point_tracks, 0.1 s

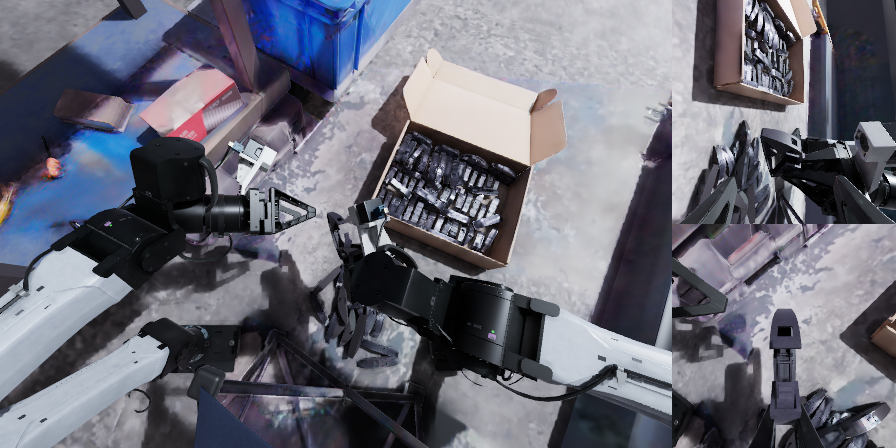R 21 49 444, -49 -29 82, 87 -26 42, 15. L -59 -15 419, 90 0 44, 44 -6 -90, 71. Camera 610, 0 -29 -96
0: (392.9, 284.2, 0.346)
1: (339.1, 254.5, 0.437)
2: (355.6, 248.5, 0.452)
10: (222.9, 213.9, 0.366)
11: (310.2, 212.1, 0.378)
12: (293.3, 217.2, 0.459)

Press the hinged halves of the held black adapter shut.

0: (393.2, 284.2, 0.344)
1: (342.3, 253.0, 0.438)
2: (351.8, 249.6, 0.447)
10: (223.2, 214.1, 0.367)
11: (310.2, 212.4, 0.379)
12: (293.5, 217.6, 0.460)
